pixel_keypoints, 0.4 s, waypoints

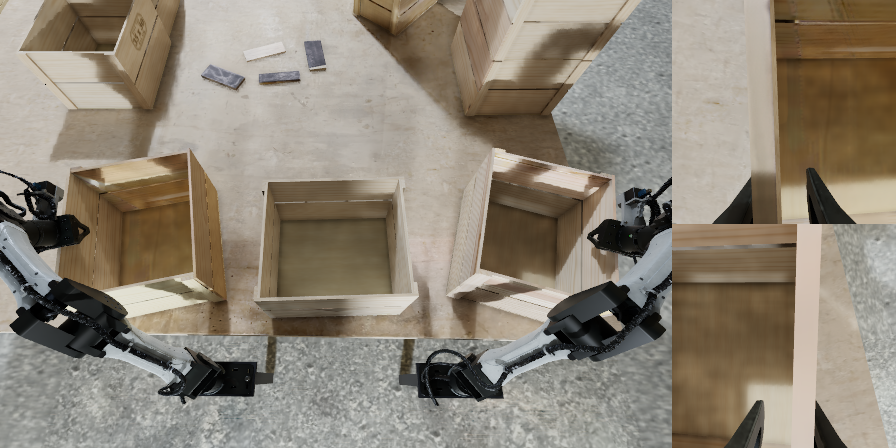R 637 34 825, 4 1 100, 96 26 -4, 31. L -625 19 827, -2 -1 100, 98 -19 2, 30. Camera 952, 0 -41 -91

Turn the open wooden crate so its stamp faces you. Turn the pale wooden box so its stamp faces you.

R805525486757518489775525486 L199516486247508489229514486
